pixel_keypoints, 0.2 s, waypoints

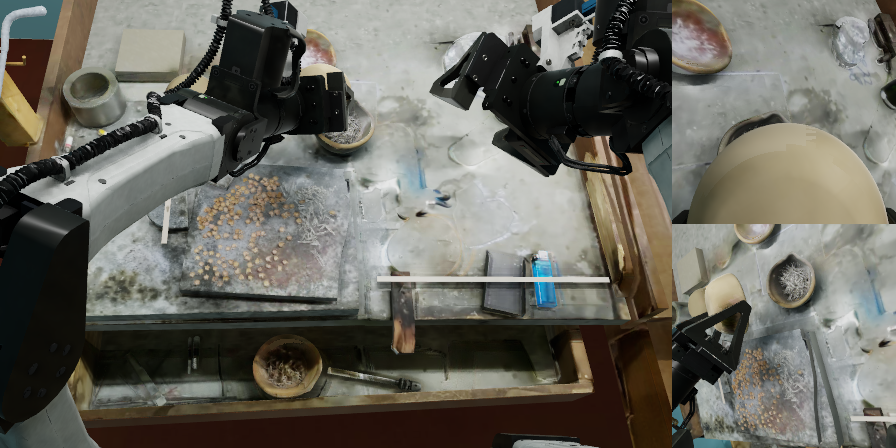R 140 -113 556, -47 -11 88, 76 45 47, 94. L -25 -163 709, 42 -30 86, 90 5 -43, 86. Camera 703, 6 -45 -89

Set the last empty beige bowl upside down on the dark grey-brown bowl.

R745350496610325516694401500 L440335504513339525448327502
